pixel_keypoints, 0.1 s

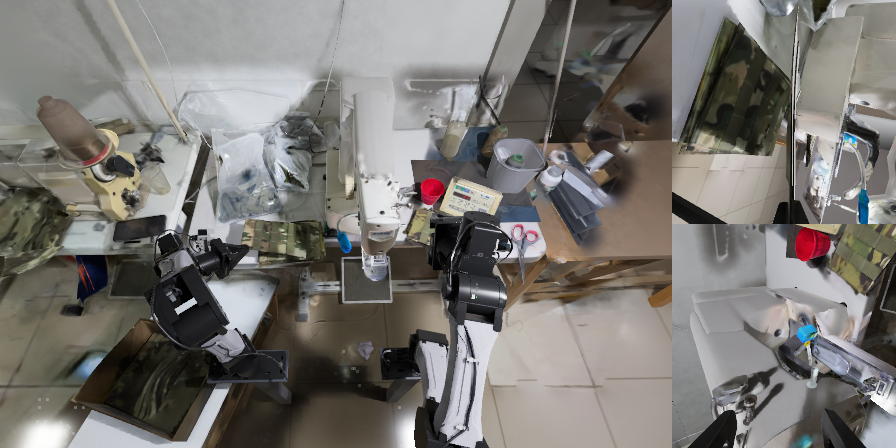R 219 10 754, -3 -41 91, 4 91 41, 55. L -262 73 993, 70 -28 65, 27 -75 -60, 2. Camera 985, -3 -54 -84

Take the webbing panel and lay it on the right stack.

R621549439600478443596531451 L367536444410510446409515442
